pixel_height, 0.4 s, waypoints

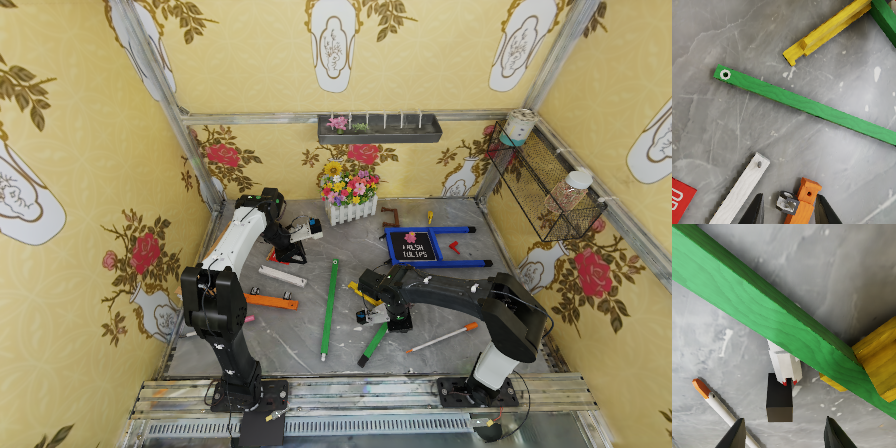R 177 828 319, 21 98 2, -4 -1 100, 45. L -112 696 467, 48 88 0, 23 -13 -96, 31. Camera 889, -1 76 65, 100 1 0

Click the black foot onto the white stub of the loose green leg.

R403323064498496494501 L302256196502498500501
